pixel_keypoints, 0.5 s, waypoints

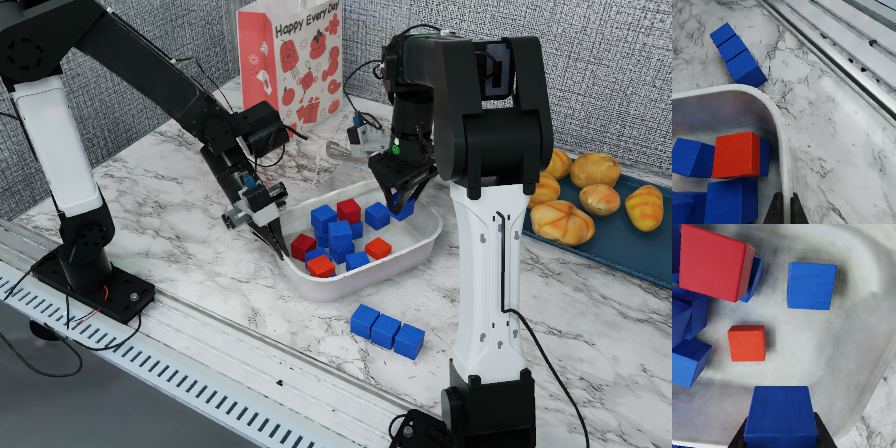R 101 -35 913, -3 74 68, 75 -43 51, 30. L -81 42 878, 52 85 -4, -84 50 -20, 6. Camera 658, 0 -77 -64

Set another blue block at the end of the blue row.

R624517291602632309612607311 L405440500440547501452536499
